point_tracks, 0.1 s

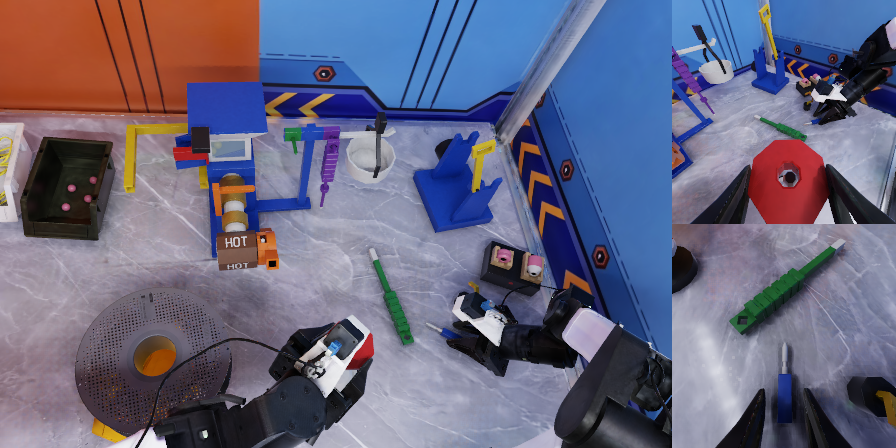R 214 196 886, -72 5 69, 44 -74 51, 33. L 13 163 659, 56 -36 74, 73 64 -24, 64. Camera 847, 14 -50 -85
0: (524.0, 343.0, 0.804)
1: (452.4, 348.2, 0.873)
2: (462.0, 322.3, 0.900)
10: (288.3, 405.7, 0.570)
11: (370.0, 370.6, 0.649)
12: (323.2, 326.1, 0.669)

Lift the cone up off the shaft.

0: (552.0, 338.4, 0.757)
1: (471.4, 354.8, 0.820)
2: (488.2, 306.6, 0.865)
10: (280.5, 400.6, 0.540)
11: (361.6, 358.8, 0.622)
12: (319.0, 321.4, 0.639)
